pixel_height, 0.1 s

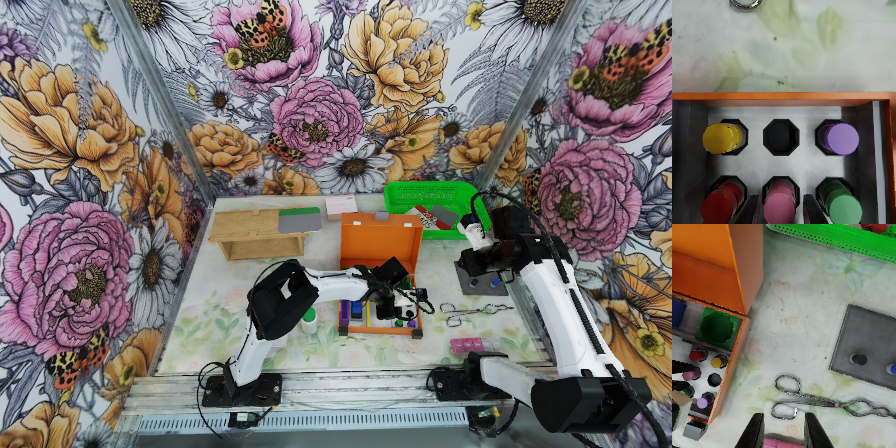R 349 647 413, -13 89 45, 96 0 28, 25. L 191 837 362, 52 85 1, -4 4 -100, 27. Camera 881, 0 76 65, 100 0 0

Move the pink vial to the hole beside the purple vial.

R466263234500500500501 L398310044500500500497
